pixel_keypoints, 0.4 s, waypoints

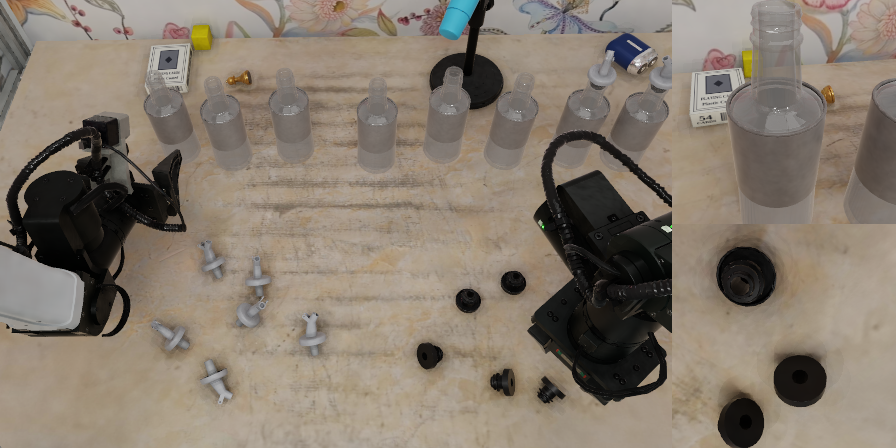R 240 143 628, 3 50 87, 63 66 -41, 45. L -241 -88 791, 21 -72 66, 98 14 -15, 70. Camera 705, -4 -52 -85

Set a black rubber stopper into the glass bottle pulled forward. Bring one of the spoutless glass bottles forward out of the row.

R751670591697697573739760576 L287438548361356541297340541
